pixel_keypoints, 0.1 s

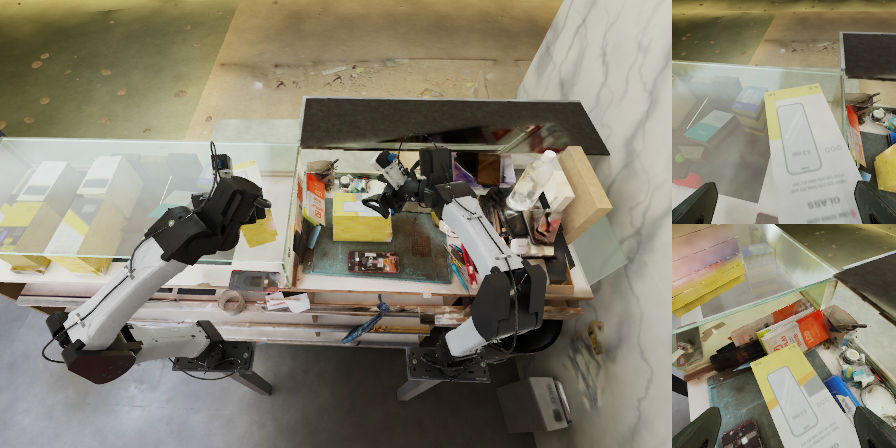R 99 -89 873, -75 -8 65, 49 -73 47, 91. L -230 -64 740, -17 -45 87, 98 -11 14, 92. Camera 940, -1 -55 -84

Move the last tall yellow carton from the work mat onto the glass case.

R586442570539477543545425543 L412508531430452511380470501
